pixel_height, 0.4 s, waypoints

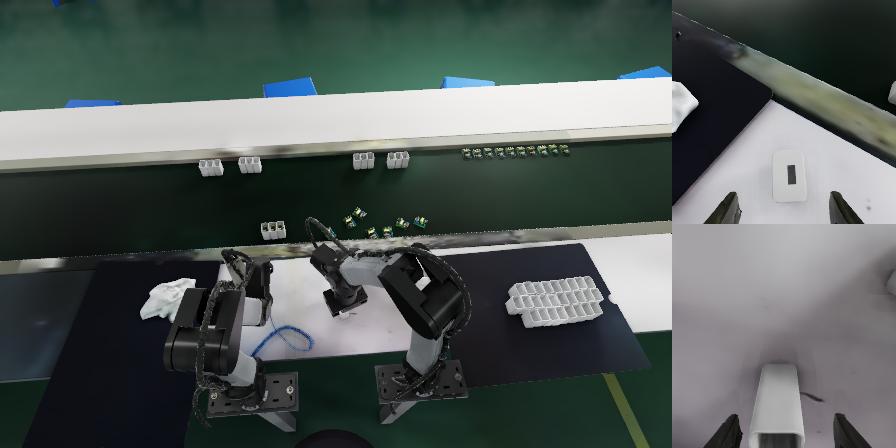R 17 942 363, 0 100 1, 91 0 42, 56. L -277 910 437, -51 60 62, 79 3 61, 54. Camera 984, -1 83 56, 100 1 0

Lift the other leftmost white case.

R343306043500501499497 L239274088503498500501
